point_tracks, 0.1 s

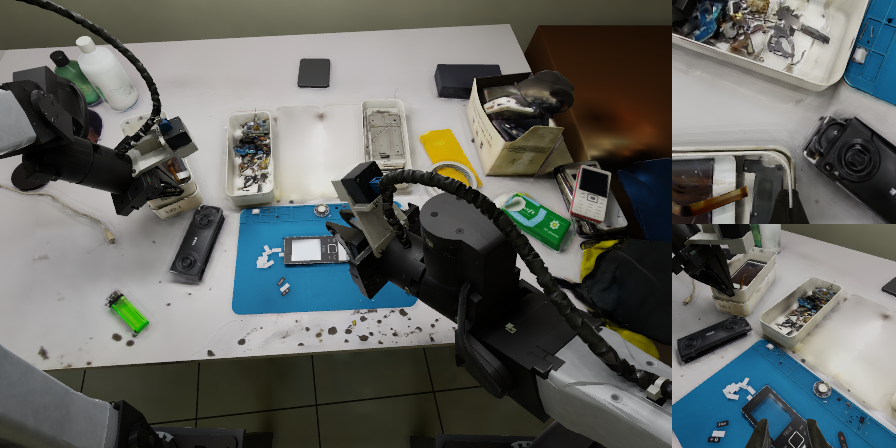R 6 -1 459, -66 -38 65, 70 -63 34, 22. L -257 -55 586, 45 17 88, 46 80 -38, 2. Camera 549, -1 -48 -88
0: (417.7, 266.6, 0.381)
1: (329.0, 233.8, 0.452)
2: (352.1, 212.9, 0.466)
10: (98.9, 167.2, 0.481)
11: (177.1, 195.1, 0.582)
12: (173.2, 184.7, 0.590)

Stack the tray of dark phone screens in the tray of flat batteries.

0: (417.7, 266.7, 0.381)
1: (329.0, 234.0, 0.452)
2: (352.2, 213.0, 0.466)
10: (100.6, 173.6, 0.489)
11: (180.4, 197.2, 0.588)
12: (176.9, 187.6, 0.595)
